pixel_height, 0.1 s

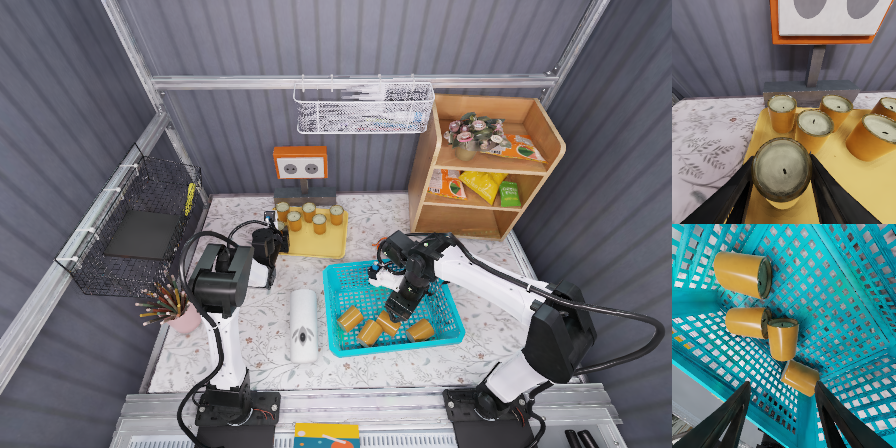R 161 756 329, -14 99 -10, 60 17 78, 66. L -207 803 641, 5 29 95, 100 -1 -5, 51. Camera 873, -1 77 63, 100 1 0

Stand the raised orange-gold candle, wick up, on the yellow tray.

R401312111497499497499 L276226080505498500459
